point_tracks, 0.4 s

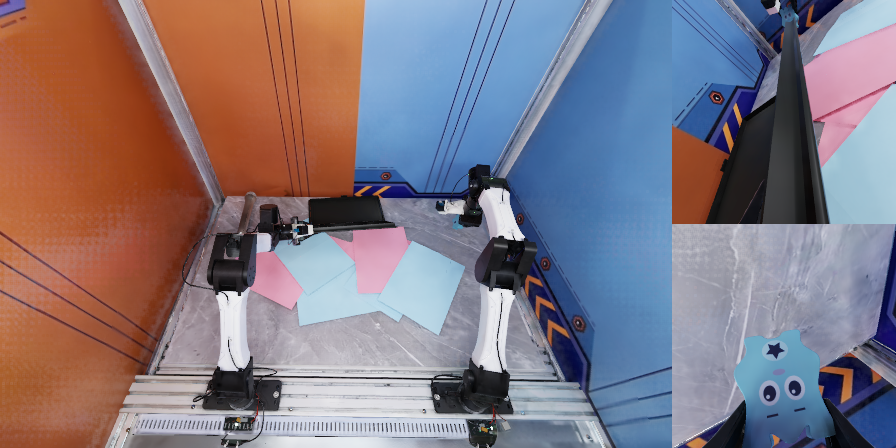R 476 -19 1014, 21 36 91, 26 -92 30, 49. L -70 19 1019, 94 -8 33, 9 100 -2, 21. Camera 873, 0 -65 -76
0: (474.7, 205.1, 0.904)
1: (465.5, 227.6, 1.003)
2: (467.8, 210.2, 1.024)
10: (284.0, 232.1, 0.980)
11: (317.4, 234.8, 1.018)
12: (316.4, 223.7, 1.019)

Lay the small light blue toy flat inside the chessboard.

0: (467.6, 198.0, 0.887)
1: (449.8, 216.0, 0.998)
2: (456.3, 200.8, 1.010)
10: (286.9, 234.4, 0.975)
11: (320.5, 237.6, 1.008)
12: (320.0, 227.7, 1.010)
